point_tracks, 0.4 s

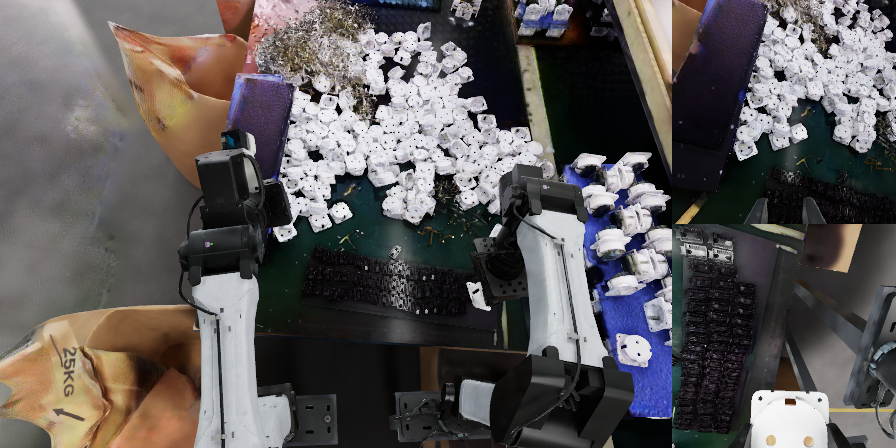R 258 113 748, -1 57 82, 12 81 -57, 41. L -108 -53 722, 15 -35 92, 96 -16 -21, 22. Camera 982, 0 -43 -90
0: (510.6, 254.0, 0.650)
1: (481.7, 274.6, 0.765)
2: (492.9, 306.7, 0.731)
10: (246.0, 216.8, 0.611)
11: (282.4, 189.8, 0.717)
12: (258.8, 194.3, 0.726)

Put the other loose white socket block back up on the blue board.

0: (524.4, 268.5, 0.624)
1: (525.7, 286.5, 0.730)
2: (533.3, 318.1, 0.698)
10: (234.7, 241.6, 0.575)
11: (264.4, 226.7, 0.693)
12: (237.8, 227.6, 0.693)
